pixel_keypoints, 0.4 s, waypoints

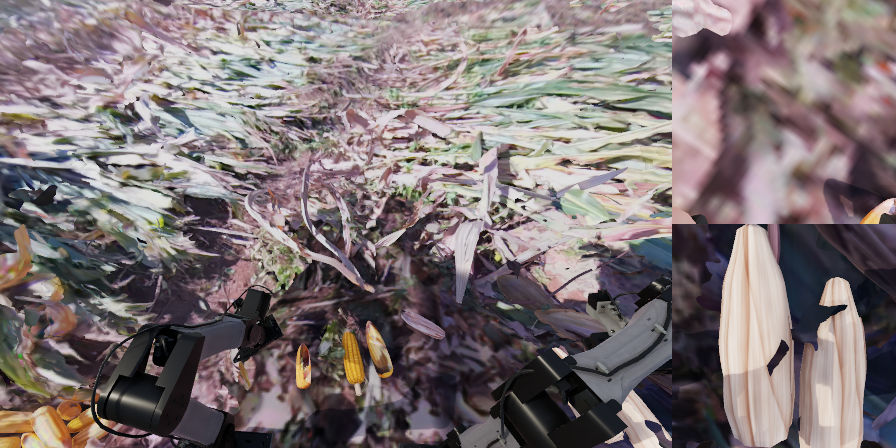R 530 273 590, 24 67 70, 97 -14 -20, 68. L -212 331 889, -1 42 91, 83 -50 25, 77. Camera 1023, -1 -71 -71

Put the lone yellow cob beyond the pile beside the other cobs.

R804675500752715499801712501 L389650576398637574373681539
